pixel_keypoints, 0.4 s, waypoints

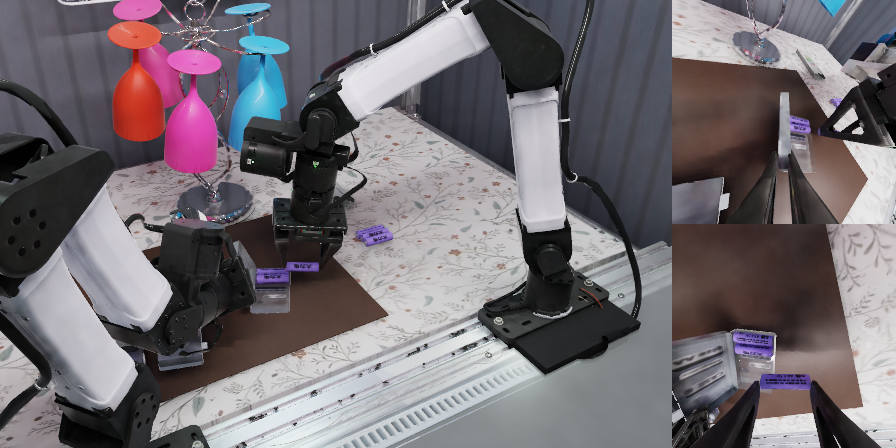R -49 53 972, -14 78 61, 98 4 17, 50. L -146 79 921, 15 -10 98, 91 -37 -17, 10. Camera 621, 0 -84 -54

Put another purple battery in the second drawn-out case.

R447467491415561494459568490 L367612500404580501388589500
